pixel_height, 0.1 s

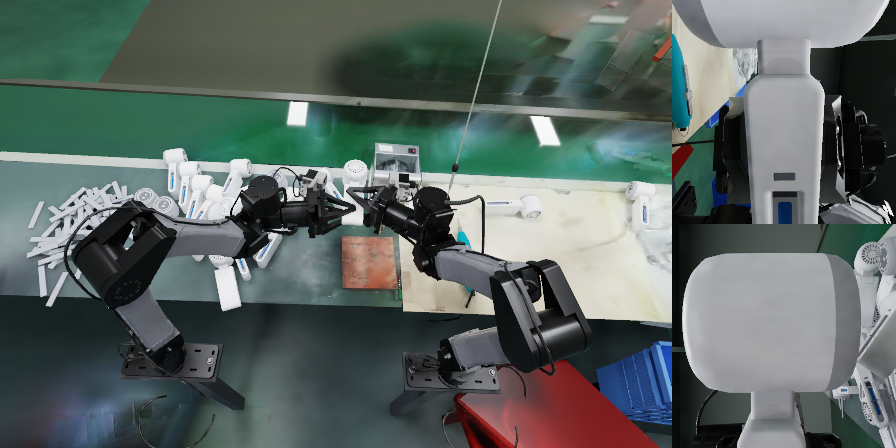R 52 633 488, -85 3 53, 1 100 -5, 27. L 44 630 443, 100 1 9, 1 -100 2, 21. Camera 851, 2 84 55, 100 -2 0

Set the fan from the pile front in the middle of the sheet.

R353196219500500500473 L349212220500500500479
